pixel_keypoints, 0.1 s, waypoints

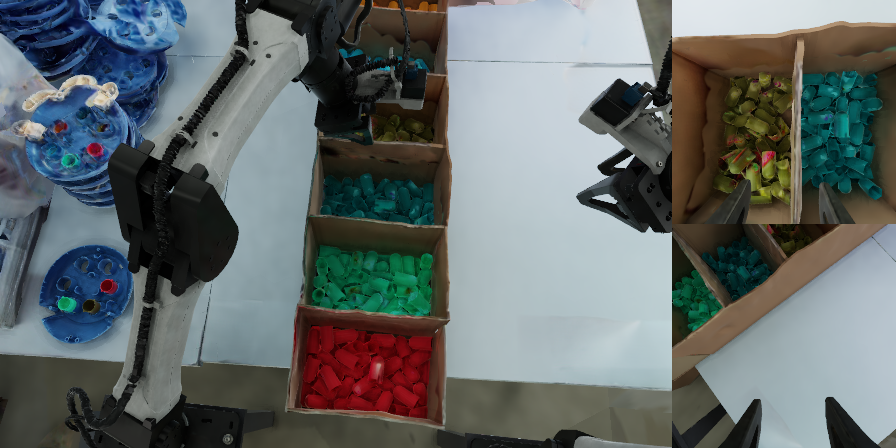R 305 -47 549, -37 0 93, 65 -71 27, 46. L 47 -146 694, 47 34 82, -13 94 -31, 47. Camera 784, -4 -36 -93

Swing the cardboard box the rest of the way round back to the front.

R867422499745471499776408501 L511320582537413575540363575
